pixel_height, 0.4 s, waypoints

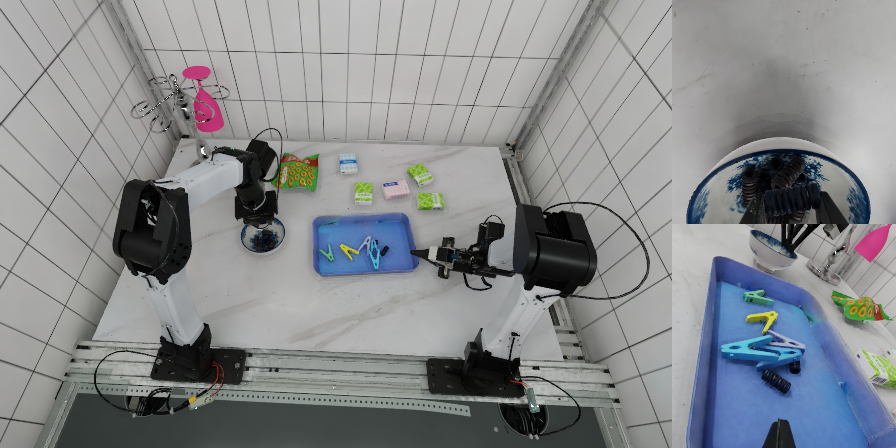R 199 782 452, -93 18 31, 19 -46 87, 0. L -196 759 536, 4 99 10, 99 -6 14, 29. Camera 833, -1 82 57, 100 1 0

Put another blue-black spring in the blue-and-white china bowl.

R415256040498501495500 L264225060498503501497
